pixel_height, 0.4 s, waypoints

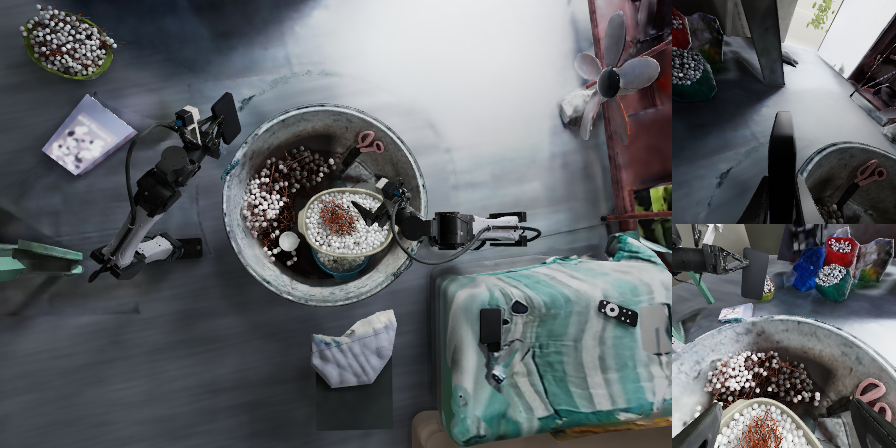R 128 1160 123, -74 32 59, 66 16 73, 89. L -253 1173 304, 47 27 84, 86 -33 -38, 17. Camera 1635, 4 100 3, 100 -4 0

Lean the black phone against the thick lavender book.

R364189456499503495501 L188119471509505533483
